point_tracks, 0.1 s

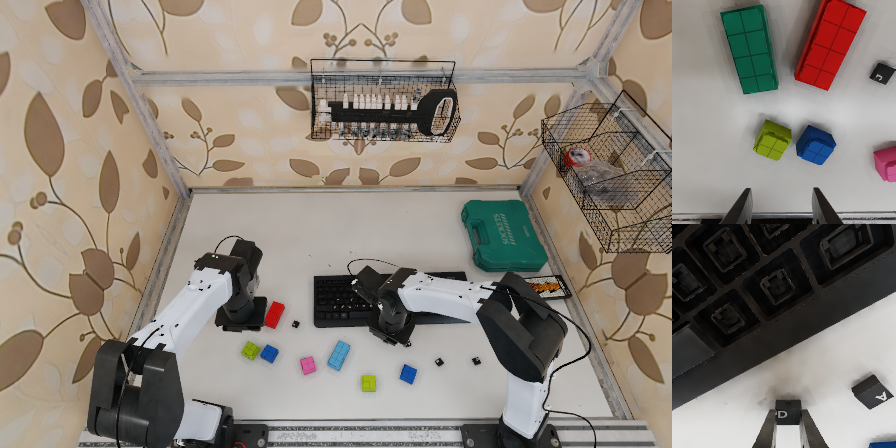R 128 284 908, 1 64 77, 86 38 -33, 14. L -200 239 840, 1 64 77, 100 -1 -1, 36. Camera 905, -1 -63 -78
0: (392.6, 316.5, 0.816)
1: (381.3, 334.6, 0.914)
2: (393.7, 341.2, 0.903)
10: (237.8, 303.0, 0.748)
11: (261.3, 327.7, 0.840)
12: (237.1, 327.7, 0.840)

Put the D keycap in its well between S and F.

0: (392.4, 315.7, 0.814)
1: (383.7, 335.2, 0.910)
2: (391.0, 339.1, 0.903)
10: (238.0, 302.9, 0.748)
11: (261.3, 327.6, 0.840)
12: (237.2, 327.7, 0.840)
